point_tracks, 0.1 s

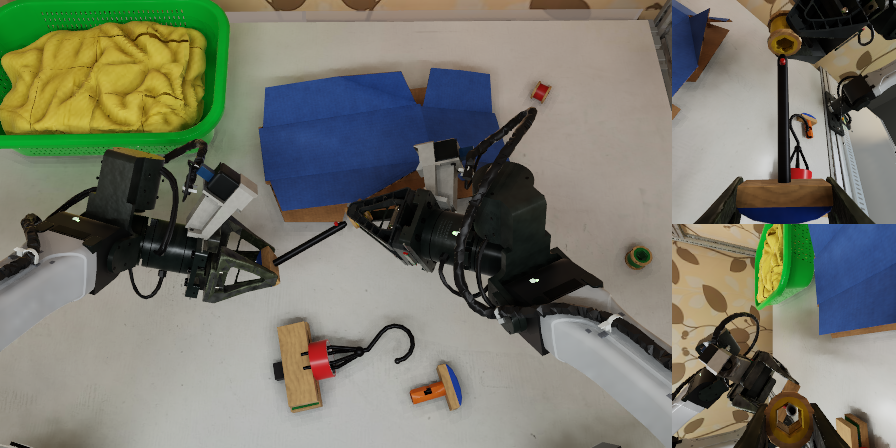R 31 -9 722, -85 -23 47, 37 36 85, 28. L -85 49 743, 94 20 26, 13 50 -86, 57. Camera 834, -1 -40 -92
0: (458.9, 240.7, 0.665)
1: (355.1, 208.5, 0.701)
2: (369.0, 223.7, 0.742)
10: (165.0, 245.5, 0.711)
11: (267.0, 283.2, 0.709)
12: (264.7, 247.8, 0.776)

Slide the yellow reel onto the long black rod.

0: (451.9, 244.8, 0.668)
1: (353.2, 216.9, 0.715)
2: (359.1, 223.1, 0.733)
10: (164.9, 245.3, 0.711)
11: (266.2, 273.0, 0.727)
12: (265.2, 256.4, 0.758)
